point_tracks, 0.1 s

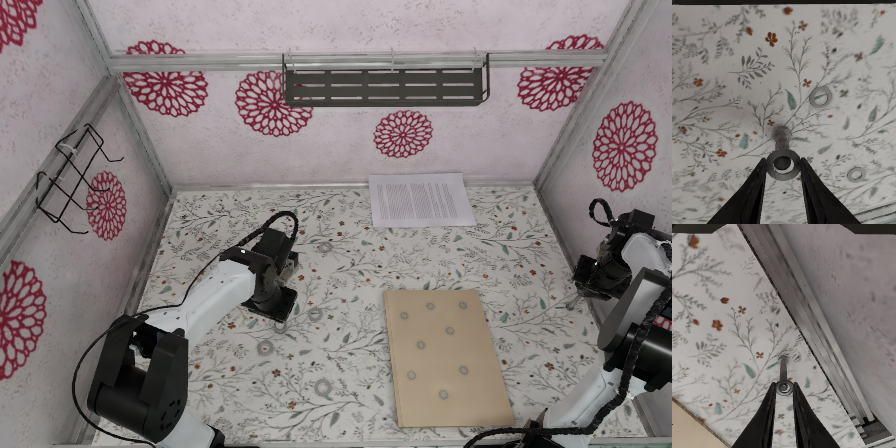R 575 155 912, 11 50 86, 85 40 -34, 18. L -129 193 878, 8 49 87, 93 27 -25, 36. Camera 882, -1 -64 -77
0: (610.1, 270.2, 0.809)
1: (576.1, 287.2, 0.919)
2: (593.8, 294.8, 0.906)
10: (264.8, 292.3, 0.774)
11: (289.1, 314.9, 0.871)
12: (266.6, 306.6, 0.885)

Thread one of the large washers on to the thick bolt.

0: (610.5, 270.0, 0.807)
1: (577.8, 287.6, 0.916)
2: (592.6, 293.9, 0.905)
10: (265.0, 292.7, 0.776)
11: (287.7, 315.2, 0.874)
12: (267.8, 307.8, 0.886)
